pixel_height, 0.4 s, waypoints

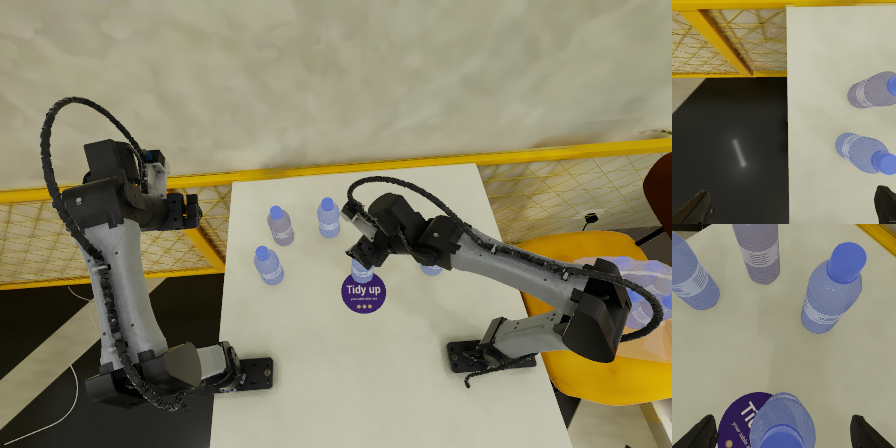R 36 733 371, -54 75 38, 58 0 81, 77. L -341 604 367, -4 89 46, 100 0 9, 93. Camera 919, -2 87 49, 100 3 0

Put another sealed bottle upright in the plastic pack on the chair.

R339202198497513496501 L175216315
